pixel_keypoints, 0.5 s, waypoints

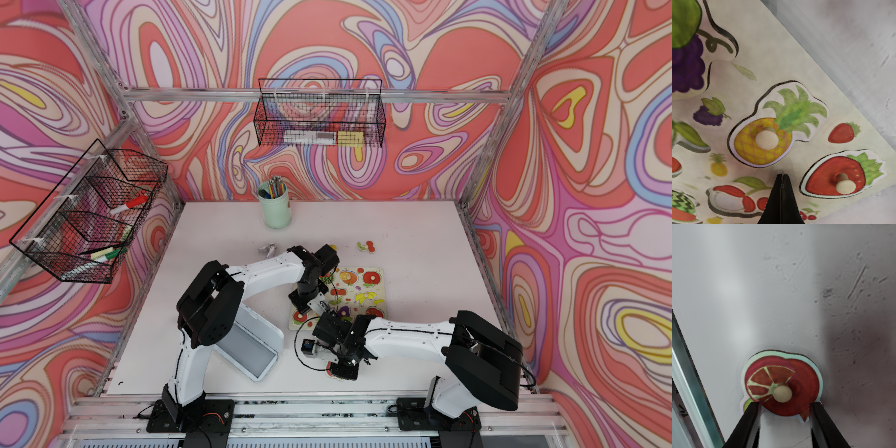R 10 378 820, -19 61 77, 19 -75 64, 35. L -77 248 931, 0 64 77, -75 51 -42, 0. Camera 895, 0 -65 -76

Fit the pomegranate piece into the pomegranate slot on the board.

R513690499498726496503690502 L472595504472626503477620503
